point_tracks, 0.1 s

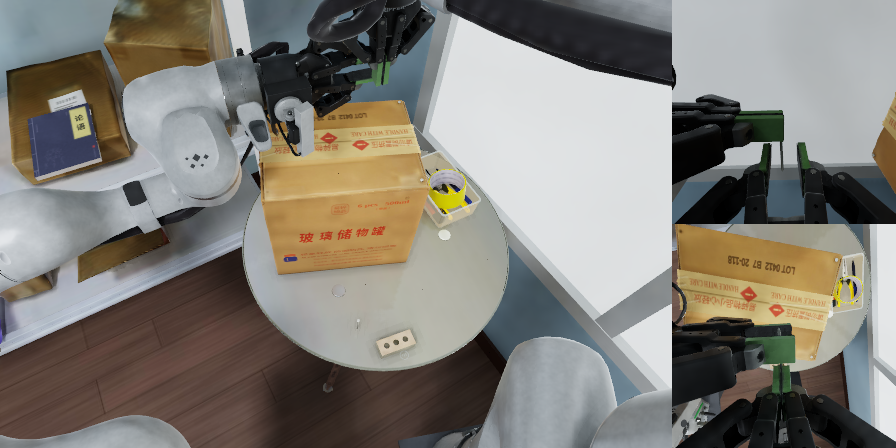R 62 -213 605, -1 54 84, 95 -26 17, 4. L 51 -235 635, 95 -25 18, -1 56 83, 30. Camera 838, 1 -55 -84
0: (390.0, -12.7, 0.504)
1: (372.3, 74.6, 0.603)
2: (388.3, 71.2, 0.607)
10: (292.1, 80.7, 0.614)
11: (369.6, 79.1, 0.656)
12: (372.1, 49.7, 0.615)

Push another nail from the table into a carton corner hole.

0: (390.2, -12.6, 0.504)
1: (373.7, 74.3, 0.604)
2: (386.9, 71.5, 0.607)
10: (292.1, 80.7, 0.614)
11: (370.0, 74.9, 0.650)
12: (371.7, 54.4, 0.621)
